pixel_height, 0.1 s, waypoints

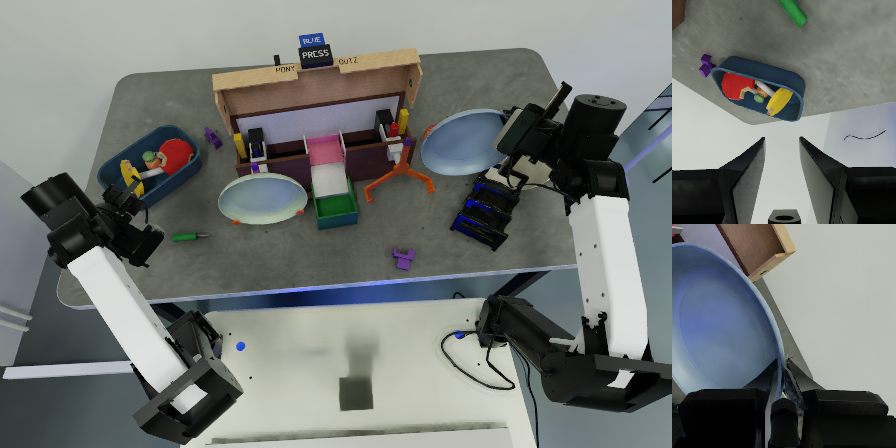R 309 510 496, -23 41 88, 43 -77 47, 5. L -416 596 351, -30 71 64, -63 36 -69, 30. Camera 819, -1 88 47, 100 1 0

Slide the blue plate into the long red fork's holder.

R471135276502489500495 L118209223499501500499
